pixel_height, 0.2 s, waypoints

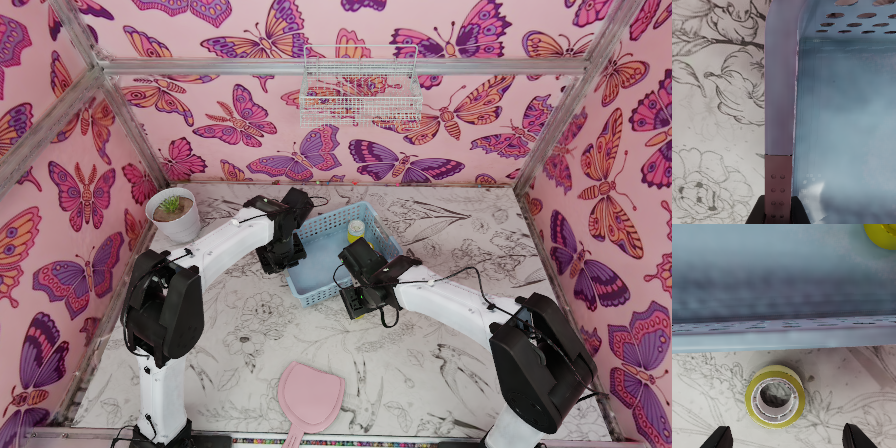R 54 748 362, -14 94 32, 92 0 40, 61. L -138 735 447, -9 98 18, 90 0 43, 12. Camera 815, -1 79 62, 100 1 0

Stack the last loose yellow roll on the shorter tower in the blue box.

R361300072505502503501 L283266080500500500488
